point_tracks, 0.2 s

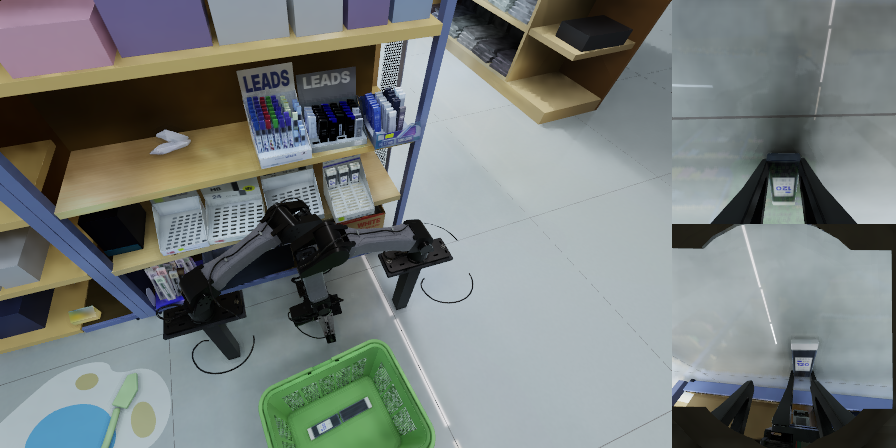R -41 303 1204, 0 27 96, -97 24 -6, 64. L -87 278 1278, 4 66 75, 95 -27 19, 32. Camera 1191, 0 -62 -79
0: (323.5, 307.4, 1.089)
1: (336.0, 305.3, 1.207)
2: (313.3, 311.2, 1.202)
10: (310.3, 280.2, 1.188)
11: (319.7, 294.9, 1.283)
12: (306.7, 299.1, 1.273)

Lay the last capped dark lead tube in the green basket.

0: (320.5, 310.9, 1.071)
1: (332.1, 311.2, 1.189)
2: (308.9, 317.5, 1.178)
10: (308.6, 282.7, 1.189)
11: (313.7, 298.8, 1.281)
12: (308.6, 300.3, 1.277)
